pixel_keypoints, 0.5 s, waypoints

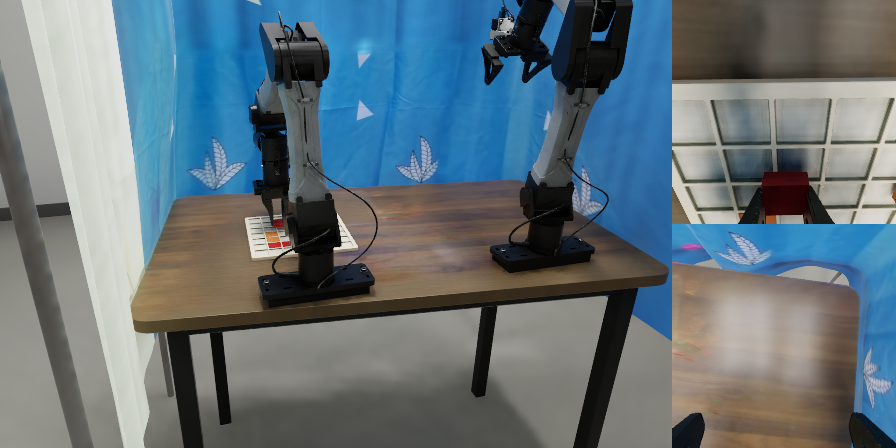R 383 -326 1178, -10 64 76, 96 -12 23, 92. L -130 -9 1190, 1 93 35, 98 -9 20, 24. Camera 482, 0 -92 -39

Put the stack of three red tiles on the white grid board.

R690210500 L438415498450491499433494500
